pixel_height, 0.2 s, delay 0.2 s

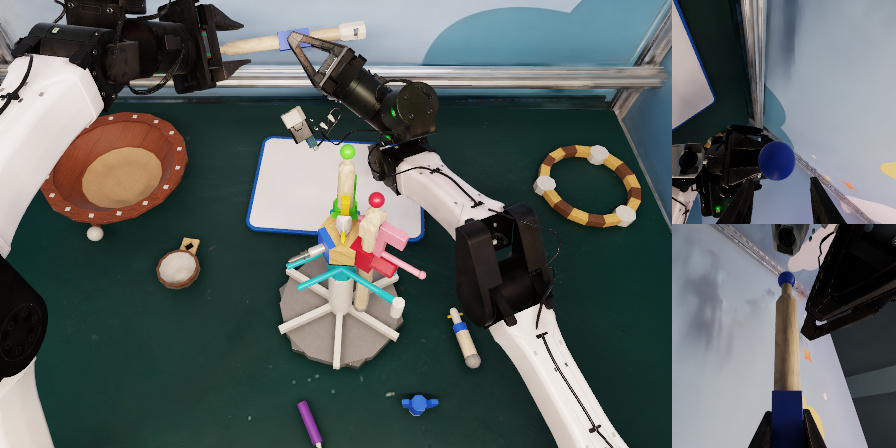R -49 441 591, -80 -51 32, 13 -67 -73, 18. L -128 422 557, 60 45 66, -16 -74 65, 42. Camera 703, 1 84 54, 100 -1 0

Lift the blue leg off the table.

R298042261500500500482 L248046270500498500501
